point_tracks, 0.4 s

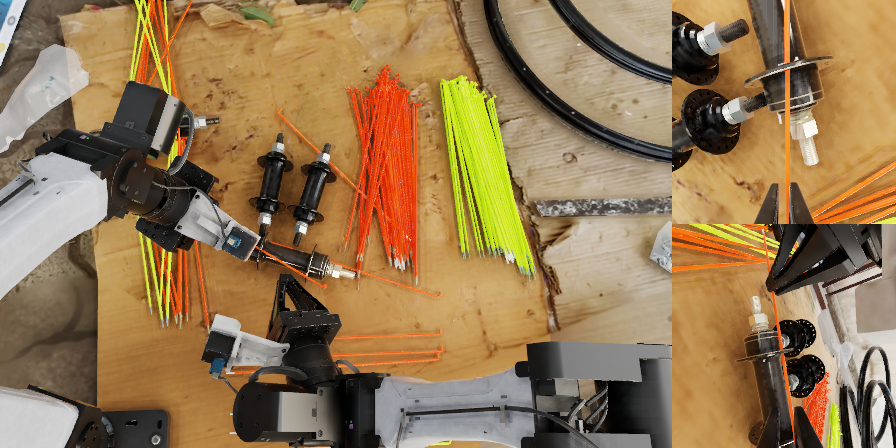R -62 76 756, -28 -77 58, 31 -64 -70, 11. L -159 -5 796, 35 22 91, -51 86 -1, 9. Camera 802, 0 -32 -95
0: (311.0, 373.3, 0.687)
1: (282.9, 292.5, 0.767)
2: (289.4, 278.0, 0.745)
10: (157.2, 196.1, 0.686)
11: (208.1, 229.2, 0.795)
12: (219.3, 210.4, 0.796)

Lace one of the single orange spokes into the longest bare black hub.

0: (314.7, 387.0, 0.670)
1: (285.6, 305.0, 0.754)
2: (294.5, 285.6, 0.725)
10: (157.2, 198.4, 0.688)
11: (209.5, 228.8, 0.797)
12: (217.3, 215.7, 0.798)
